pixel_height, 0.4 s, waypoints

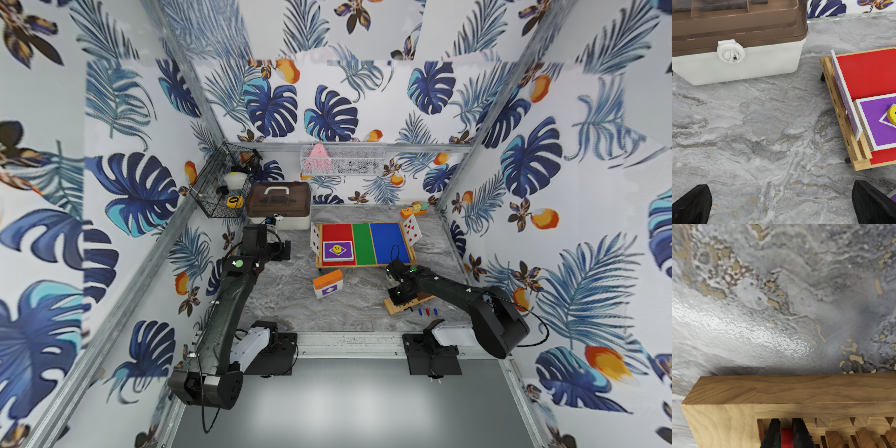R 273 873 283, -1 100 0, 95 0 31, 9. L -215 629 408, 7 68 73, 99 0 -10, 89. Camera 899, 1 78 63, 100 -1 0

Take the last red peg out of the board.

R401298057498500498491 L277244271500500500501
